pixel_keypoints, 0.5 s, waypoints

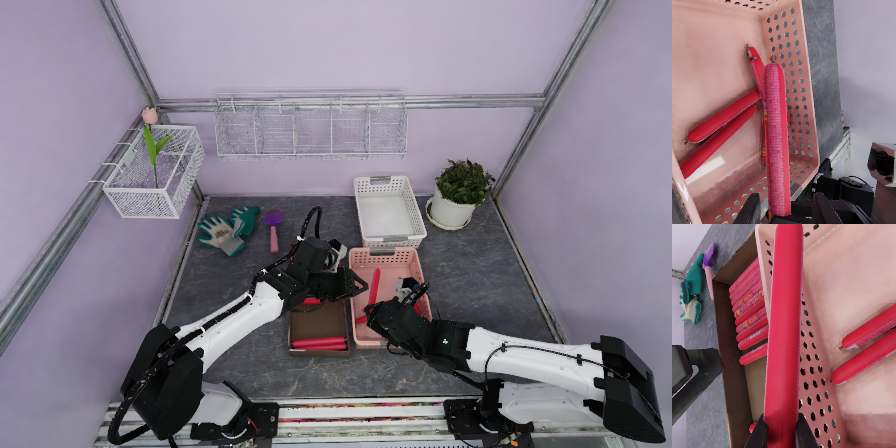R 86 217 774, -44 -11 89, 71 58 41, 16. L 59 160 776, 79 19 58, 61 -38 -70, 32. Camera 870, 0 -64 -77

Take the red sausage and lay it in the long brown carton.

R563657489528621489536628487 L485590502530592502517599501
